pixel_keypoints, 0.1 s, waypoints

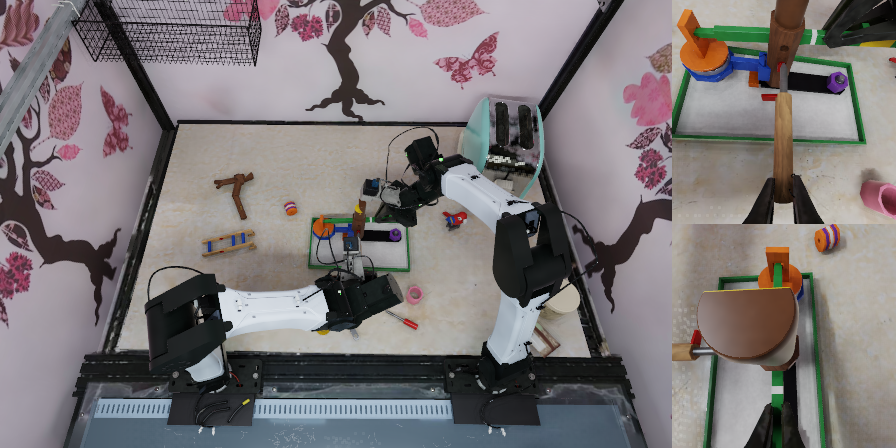R 108 -15 942, -61 41 68, 4 -84 54, 7. L 50 114 878, 14 -28 95, 98 -6 -17, 13. Camera 918, 0 -49 -87

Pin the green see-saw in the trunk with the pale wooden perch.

R578461500542497505542487500 L516610500526573501518574499
